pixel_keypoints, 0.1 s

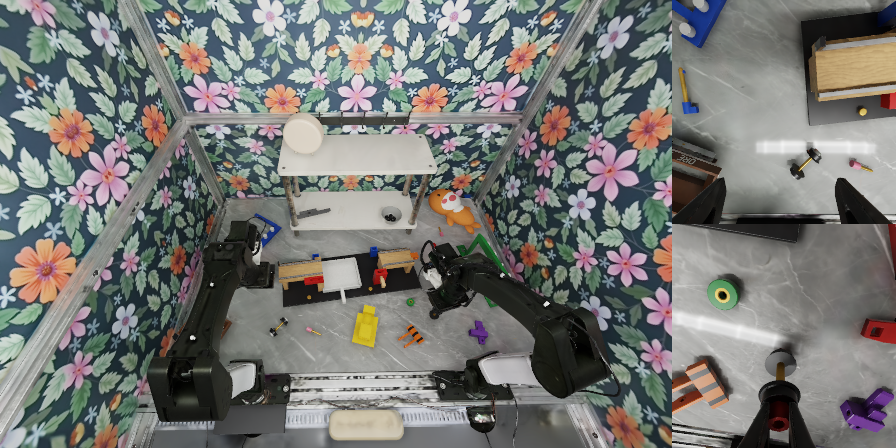R 322 258 852, 1 63 78, 96 -22 17, 14. L -229 168 798, -1 42 91, 100 -2 2, 76. Camera 908, 0 -63 -78

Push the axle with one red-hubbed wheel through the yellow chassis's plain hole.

R619592464603622468609619466 L410570500434588494415592496
